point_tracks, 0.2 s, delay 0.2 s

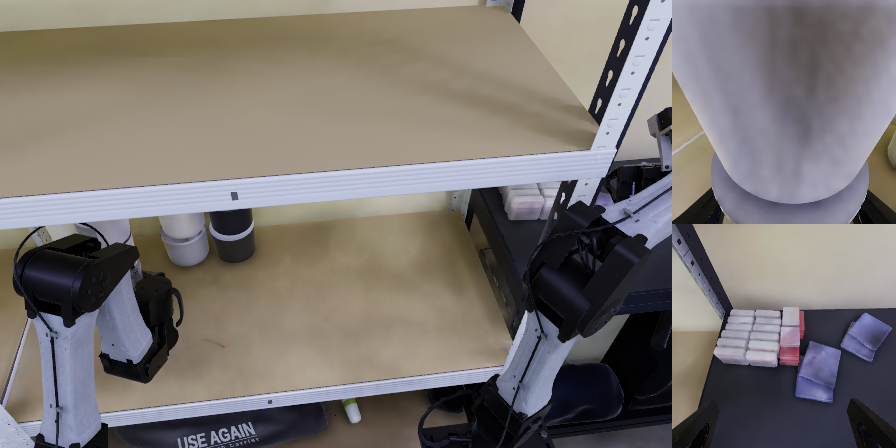R 489 -72 900, -11 -20 97, 99 -8 9, 95. L -409 118 1061, -61 -41 68, 79 -37 50, 87. Camera 880, 0 -71 -70
0: (691.0, 189.9, 0.783)
1: (603.4, 182.2, 0.894)
2: (669.7, 176.9, 0.905)
10: (146.7, 318.1, 0.980)
11: (149.2, 274.1, 1.087)
12: (94.8, 297.5, 1.035)

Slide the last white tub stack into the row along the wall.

0: (690.9, 189.8, 0.783)
1: (603.4, 182.1, 0.894)
2: (669.7, 176.8, 0.905)
10: (141.7, 301.6, 1.001)
11: (154.3, 257.2, 1.106)
12: (104.9, 273.4, 1.074)
